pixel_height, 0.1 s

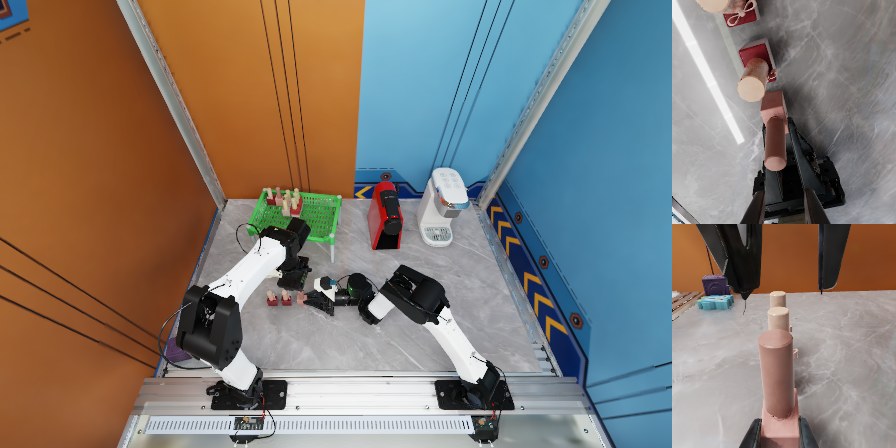R -100 861 394, -100 9 1, 1 2 100, 21. L -114 772 399, 11 99 3, 24 -5 97, 24. Camera 892, 0 77 64, 100 1 0

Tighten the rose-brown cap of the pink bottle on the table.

R307299031500500500479 L300286117497500501499
